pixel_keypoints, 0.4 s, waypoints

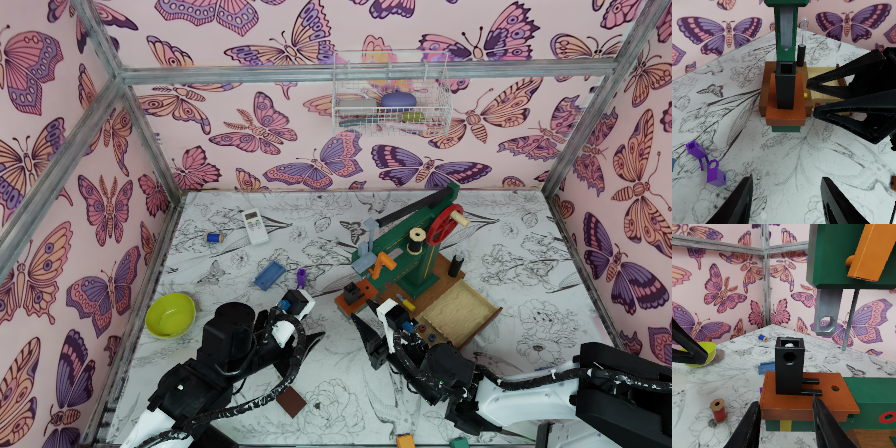R 53 167 736, -65 -60 47, 76 -52 39, 36. L -47 187 713, 69 -17 70, 64 59 -49, 50. Camera 880, -2 -64 -77

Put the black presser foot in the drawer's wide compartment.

R575699497517639492540612496 L420690501487674499462630503
